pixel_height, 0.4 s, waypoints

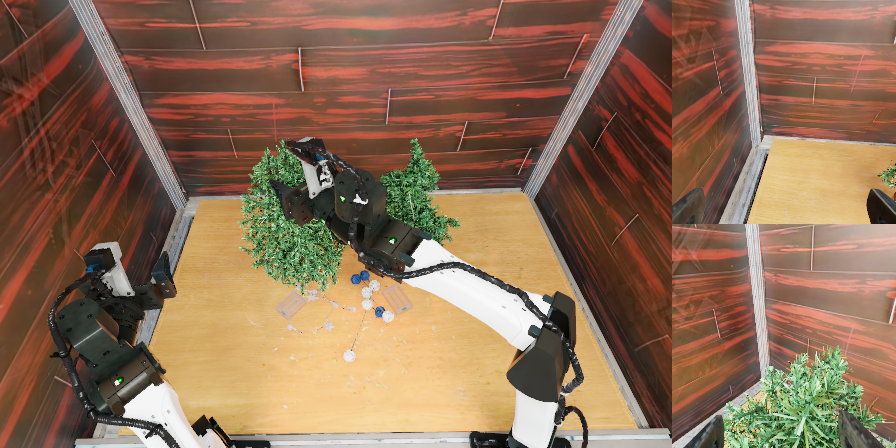R -96 446 504, -66 0 75, 75 2 66, 70. L -377 538 383, -13 3 99, 99 1 13, 90. Camera 879, -2 76 65, 100 3 0

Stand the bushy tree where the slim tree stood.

R289155414501514499462 L138261340500500500501
